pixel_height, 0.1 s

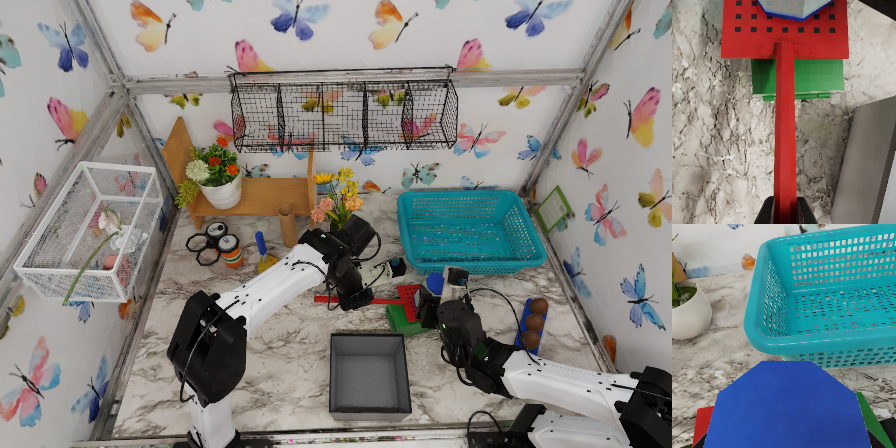R 220 753 440, -5 35 94, 99 14 0, 62. L 56 745 415, 40 92 7, 20 -1 -98, 12. Camera 886, -1 76 65, 100 1 0

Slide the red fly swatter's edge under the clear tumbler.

R435291133499499499459 L369300137500501499488
